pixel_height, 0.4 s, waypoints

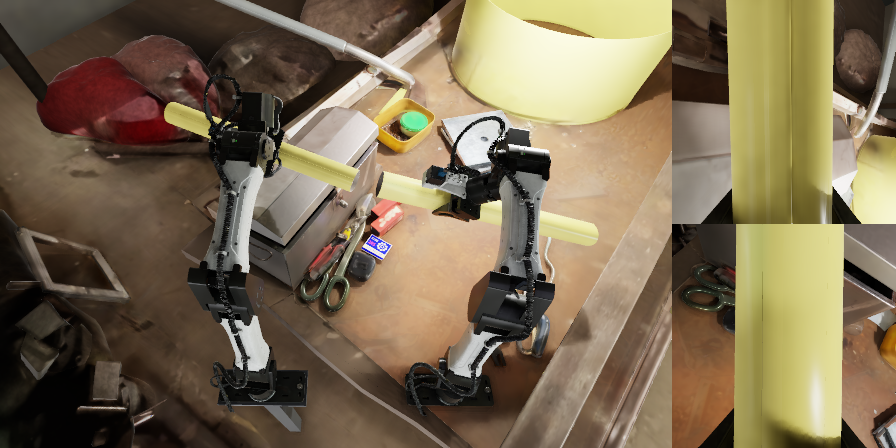R 215 696 532, -59 74 33, 19 -27 94, 54. L -180 640 652, -11 69 71, 36 -64 68, 50. Camera 997, -2 83 56, 100 3 0

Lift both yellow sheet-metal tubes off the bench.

R439201300499501500459 L266150350498500501490
